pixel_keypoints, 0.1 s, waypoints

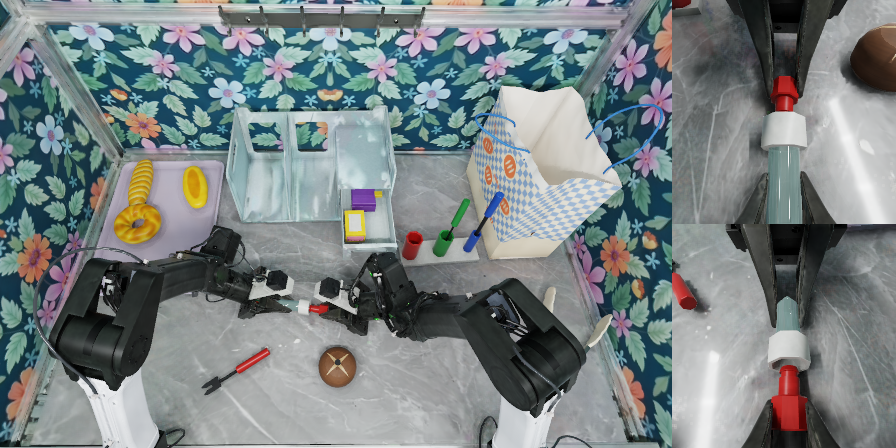R -19 184 867, -83 19 52, 14 -84 53, 23. L -108 173 872, 81 39 43, -12 84 -53, 22. Camera 853, 1 -53 -85

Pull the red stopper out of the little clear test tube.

R547621490497639494499618487 L399593498449628501452609494
